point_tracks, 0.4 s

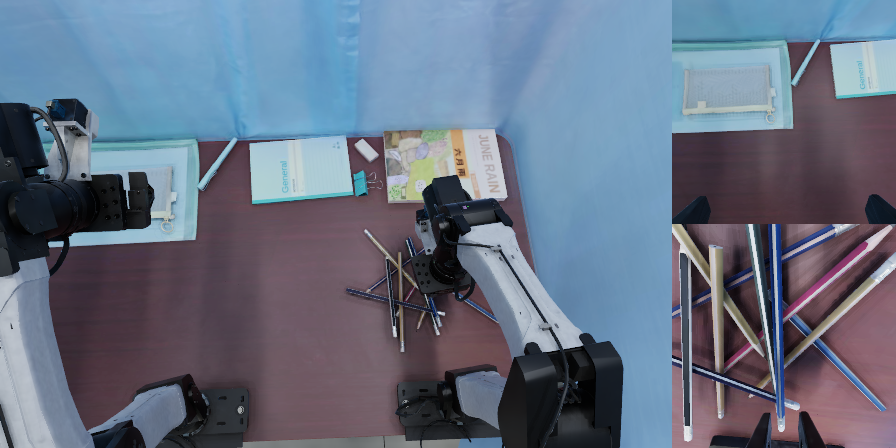R 179 112 810, 1 47 88, 98 -19 9, 19. L -295 -37 602, -1 -16 99, 100 -3 1, 95. Camera 867, 1 -36 -93
0: (451.2, 260.2, 0.703)
1: (426.3, 289.3, 0.808)
2: (447.5, 284.8, 0.811)
10: (58.7, 207.3, 0.484)
11: (155.6, 194.9, 0.603)
12: (68.3, 197.4, 0.602)

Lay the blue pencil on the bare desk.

0: (450.5, 262.7, 0.705)
1: (426.7, 292.5, 0.808)
2: (447.3, 288.0, 0.812)
